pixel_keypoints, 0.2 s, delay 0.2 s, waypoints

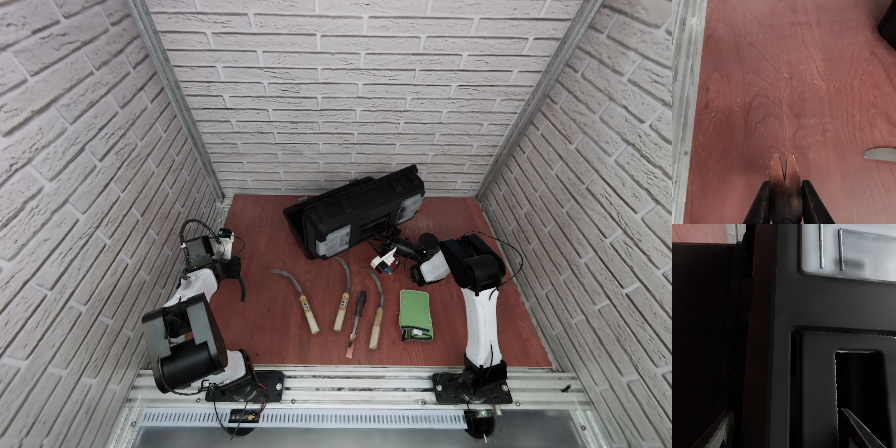R 117 34 923, -91 -38 14, 8 -50 -86, 70. L -341 127 900, 1 -3 100, 100 6 0, 22. Camera 878, 2 -64 -77

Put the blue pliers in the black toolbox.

R568536499533521485536509516 L393547510413540507407539509
